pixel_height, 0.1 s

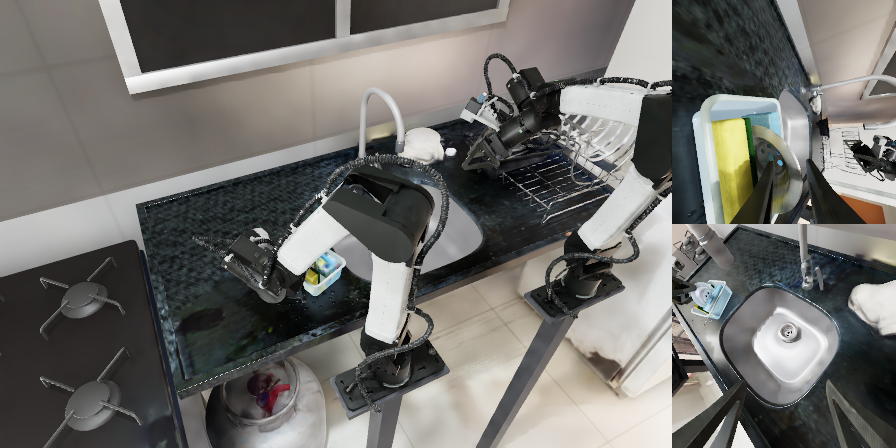R 312 622 882, -69 71 11, 39 24 89, 82. L -66 711 679, 25 39 89, 38 -88 28, 33. Camera 794, 0 69 73, 100 0 0

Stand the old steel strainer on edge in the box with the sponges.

R470159172500500500499 L306251088501501503501
